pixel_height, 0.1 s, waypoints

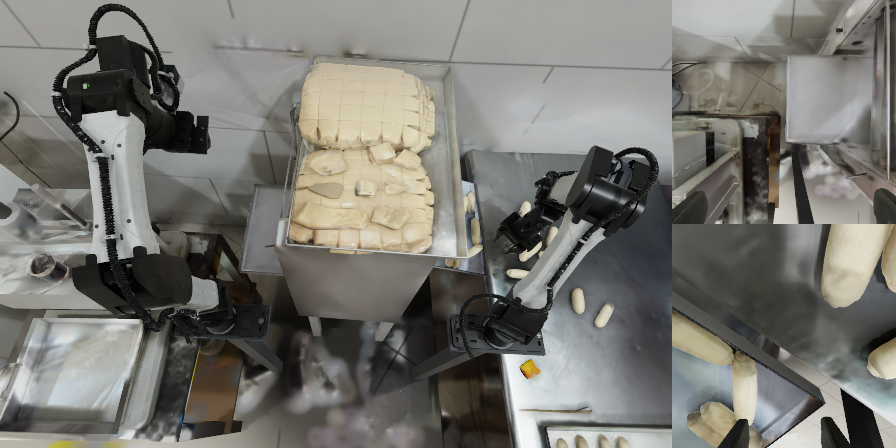R 481 965 436, -22 98 -4, 62 10 -78, 40. L -297 560 471, 0 89 45, 100 2 -4, 94. Camera 1047, 0 89 46, 100 0 0

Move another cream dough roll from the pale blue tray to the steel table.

R489243088505506503501 L182141487
